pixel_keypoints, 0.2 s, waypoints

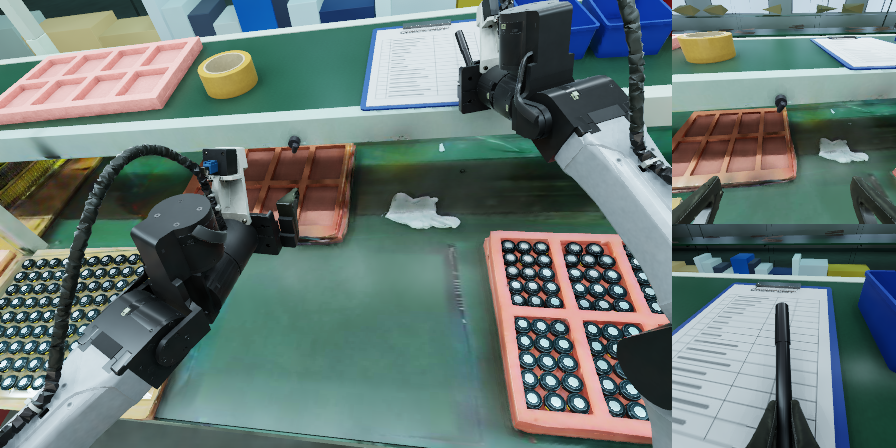R 223 -239 589, -3 -52 85, 98 -16 -6, 12. L -105 -42 534, 23 -63 75, 97 7 -24, 93. Camera 708, -15 -64 -75

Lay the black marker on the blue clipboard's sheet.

R668307521628288520644284521 L391541500467460499392454501
